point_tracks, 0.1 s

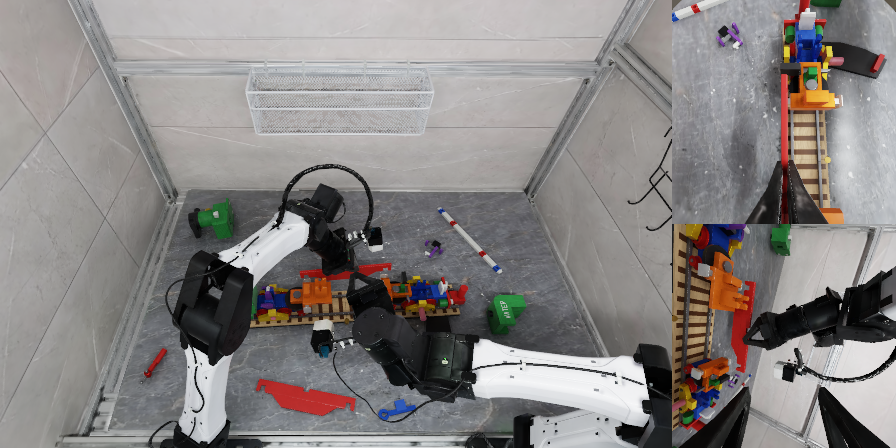R 45 125 710, -30 -47 83, -26 -80 -54, 64. L 42 101 903, 55 50 67, 7 78 -63, 6. Camera 888, 1 -64 -77
0: (386.2, 337.1, 0.611)
1: (365.1, 306.4, 0.733)
2: (354.7, 274.9, 0.687)
10: (324.9, 243.2, 0.822)
11: (354.2, 271.1, 0.895)
12: (353.2, 262.0, 0.911)

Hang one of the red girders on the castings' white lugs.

0: (386.2, 337.0, 0.610)
1: (365.1, 306.4, 0.733)
2: (354.7, 274.5, 0.687)
10: (325.6, 245.1, 0.822)
11: (355.0, 271.7, 0.896)
12: (354.2, 264.6, 0.908)
